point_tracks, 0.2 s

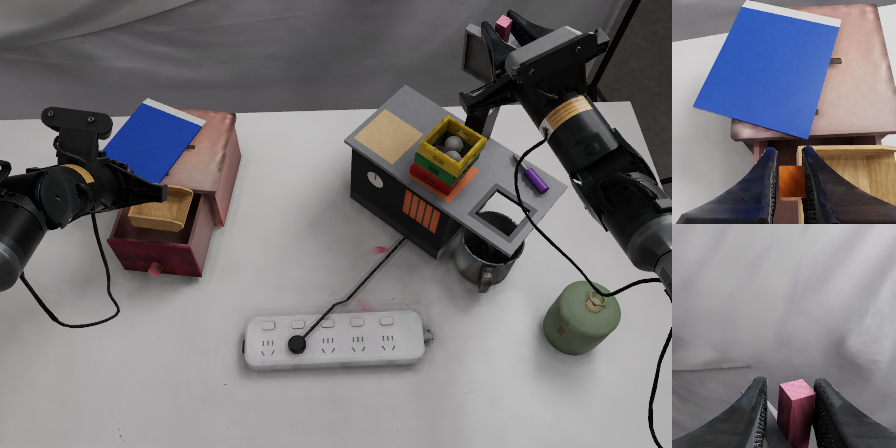R 185 -220 684, -37 -82 44, 91 -42 -3, 25. L -280 -61 799, 7 -19 98, 99 13 -5, 14. Camera 847, 0 -51 -86
0: (557.7, 106.7, 0.632)
1: (482.8, 36.3, 0.685)
2: (519.8, 18.8, 0.684)
10: (77.0, 189.5, 0.682)
11: (134.2, 178.9, 0.799)
12: (108.9, 175.7, 0.800)

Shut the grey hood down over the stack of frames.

0: (545.9, 122.2, 0.623)
1: (469.8, 55.0, 0.682)
2: (505.4, 32.2, 0.674)
10: (75.5, 194.6, 0.693)
11: (127.1, 181.3, 0.810)
12: (112.4, 179.8, 0.811)
